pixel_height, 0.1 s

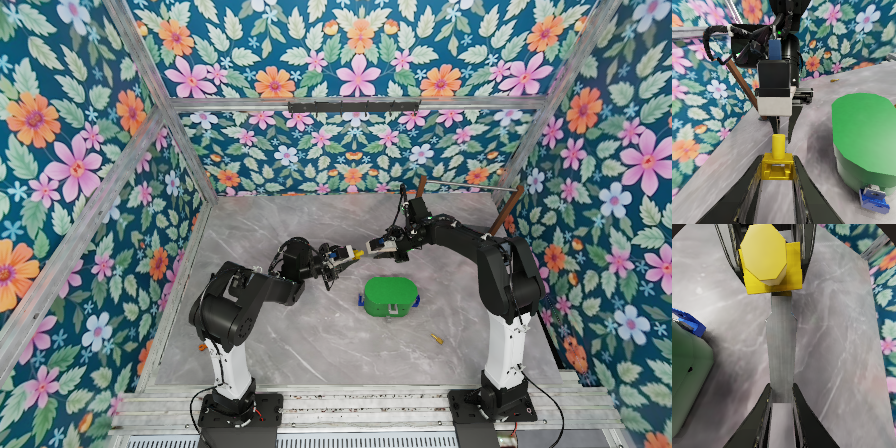R 120 799 521, -71 70 7, -22 -32 92, 19. L 46 742 478, 92 15 37, 29 38 -88, 28. Camera 888, -1 78 63, 100 1 0

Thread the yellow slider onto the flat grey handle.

R376254090499498501481 L353256148503495500472
